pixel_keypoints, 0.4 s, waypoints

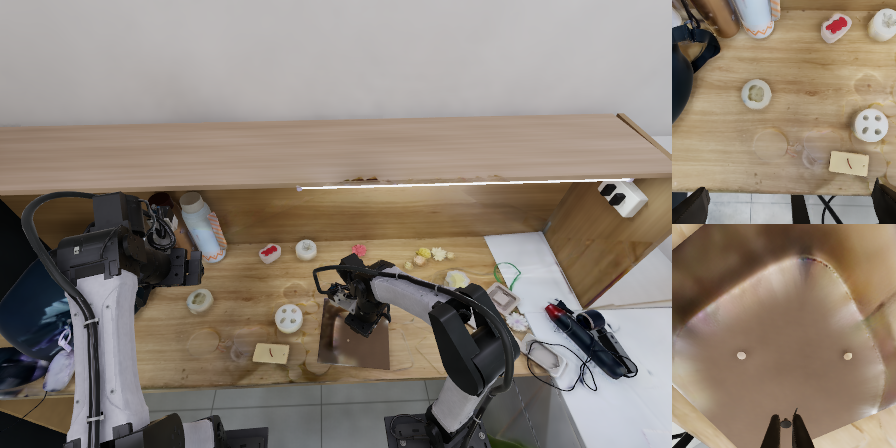R 70 274 853, -4 65 76, 59 -60 55, 6. L -323 97 651, -4 23 97, 100 -5 6, 92. Camera 864, 0 -69 -72

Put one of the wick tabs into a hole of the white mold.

R474606501460627515464619510 L310562500
